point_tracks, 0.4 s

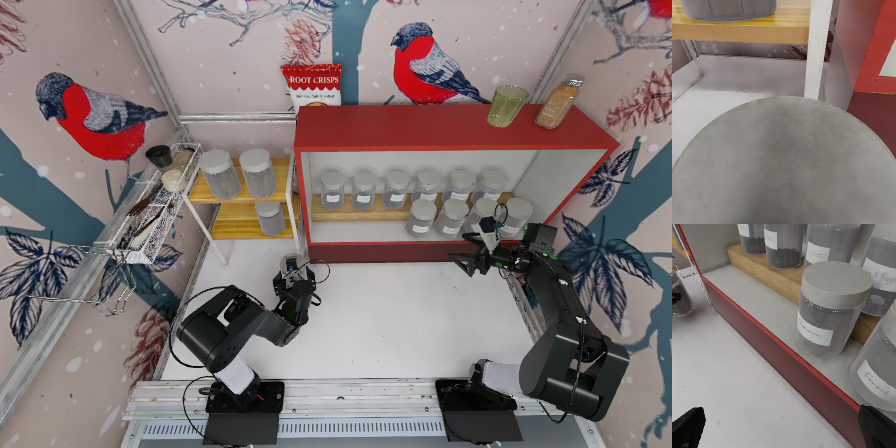R 353 63 786, -69 -22 69, 67 -56 49, 91. L -138 155 900, -19 -54 82, 98 -14 13, 80. Camera 883, 0 -65 -76
0: (506.5, 258.8, 0.703)
1: (450.5, 258.1, 0.758)
2: (467.9, 234.8, 0.813)
10: (296.4, 299.7, 0.802)
11: (309.1, 269.0, 0.907)
12: (278.4, 273.9, 0.893)

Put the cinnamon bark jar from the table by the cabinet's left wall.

0: (506.5, 258.9, 0.703)
1: (450.5, 258.2, 0.758)
2: (467.9, 234.7, 0.813)
10: (306.0, 292.9, 0.775)
11: (314.1, 263.1, 0.883)
12: (284.9, 268.6, 0.863)
